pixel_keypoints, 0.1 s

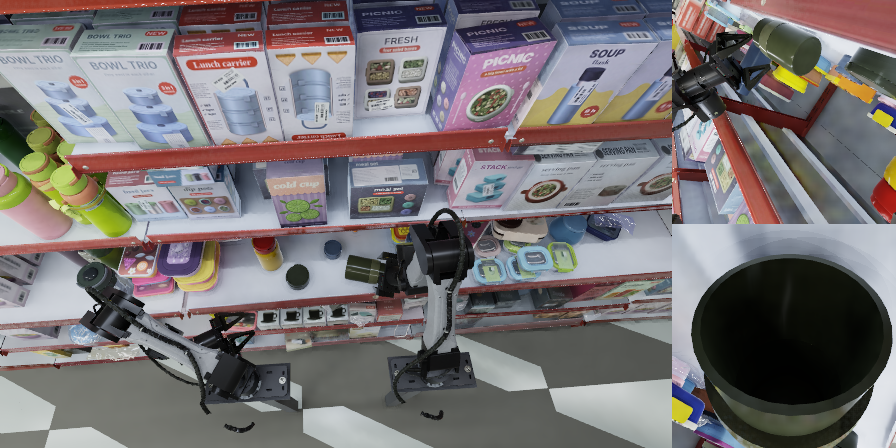R 136 158 1163, -43 4 90, -17 98 -12, 92. L -263 292 1050, 86 -34 39, -49 -33 81, 93. Camera 1181, -2 -50 -87

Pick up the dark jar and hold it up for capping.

R558575526542543524535597525 L370678500405633503417667497
